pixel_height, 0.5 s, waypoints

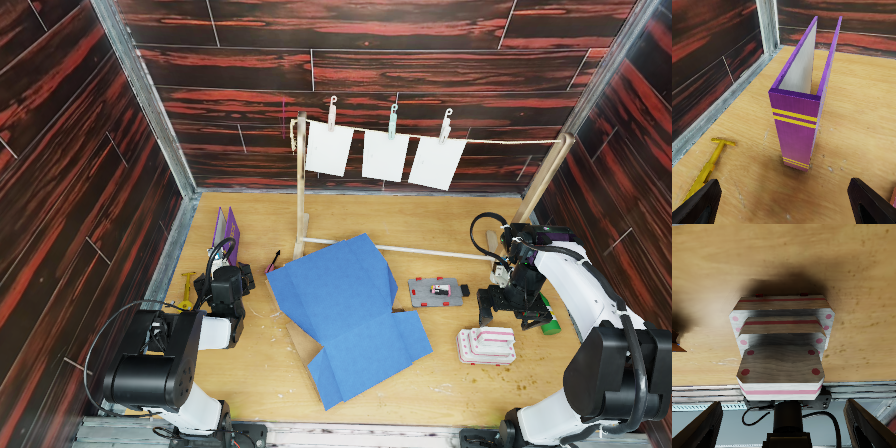R 370 749 318, -2 98 -22, 100 0 -10, 90. L -301 806 485, -39 41 83, 92 7 39, 91. Camera 893, 0 78 63, 100 0 0

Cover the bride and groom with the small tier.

R497328114476500500501 L222272087500500500501
